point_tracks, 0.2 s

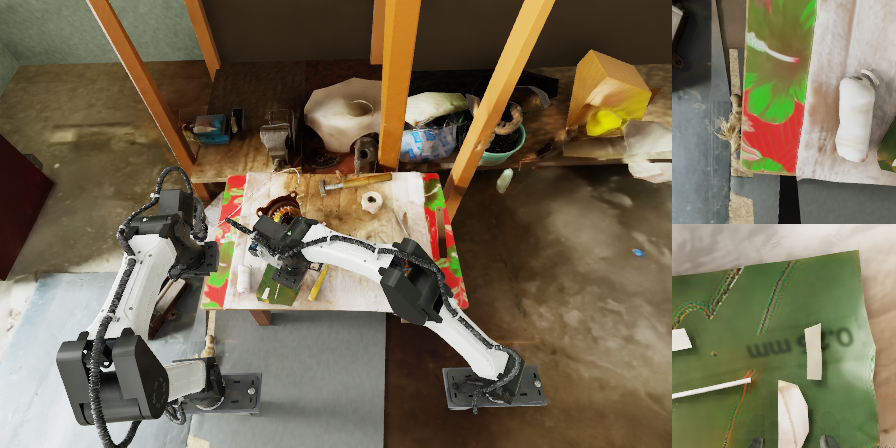R -112 133 960, -16 44 88, 39 -80 47, 25. L -296 100 857, 0 36 93, 100 -8 3, 14. Camera 916, -2 -51 -86
0: (294.9, 259.4, 0.854)
1: (288.0, 284.1, 0.950)
2: (295.8, 268.9, 0.971)
10: (185.6, 253.0, 0.745)
11: (212.9, 267.8, 0.857)
12: (197.9, 268.9, 0.856)

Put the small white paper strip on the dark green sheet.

0: (294.9, 259.4, 0.854)
1: (288.0, 284.1, 0.950)
2: (295.8, 269.0, 0.970)
10: (185.7, 253.0, 0.745)
11: (212.8, 267.8, 0.857)
12: (198.0, 268.9, 0.856)
